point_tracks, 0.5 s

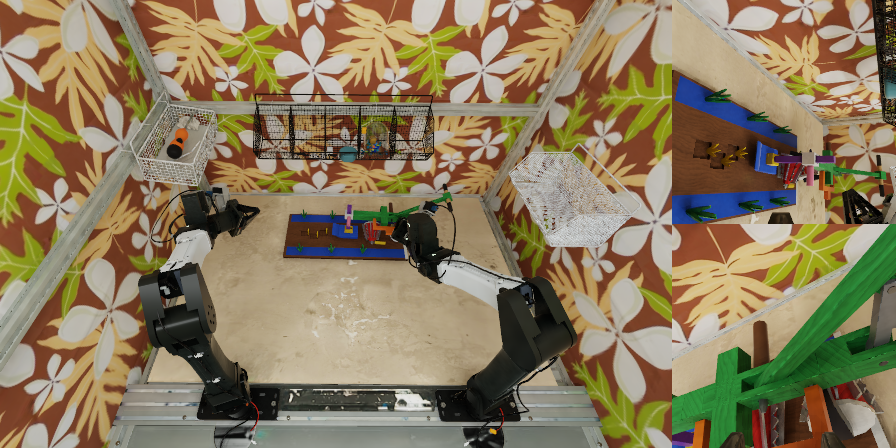R 216 -1 918, -4 -43 90, 88 42 24, 36. L -246 -40 887, 64 -31 70, 45 -59 -67, 0. Camera 874, 1 -63 -78
0: (415.2, 242.0, 0.809)
1: (396.8, 219.9, 0.911)
2: (411.3, 227.4, 0.925)
10: (219.6, 223.0, 0.803)
11: (256.7, 209.0, 0.881)
12: (255.0, 213.0, 0.894)

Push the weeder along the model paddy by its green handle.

0: (428.3, 243.4, 0.809)
1: (416.6, 209.7, 0.883)
2: (427.1, 219.9, 0.909)
10: (219.7, 222.9, 0.803)
11: (256.7, 209.0, 0.881)
12: (255.0, 213.0, 0.894)
